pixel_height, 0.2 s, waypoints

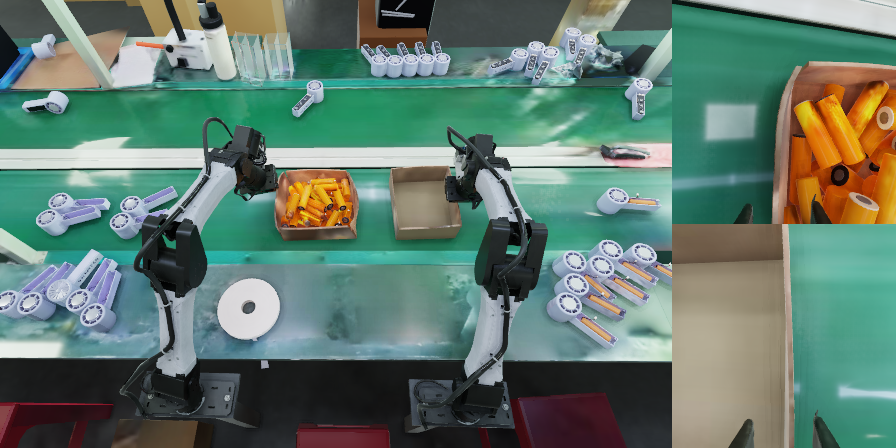R 321 877 626, -1 92 38, 100 0 1, 30. L -199 845 642, 24 89 40, 96 -26 2, 29. Camera 946, -2 85 52, 100 2 0

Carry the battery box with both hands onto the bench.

R458186112503501501501 L272190089498499502499
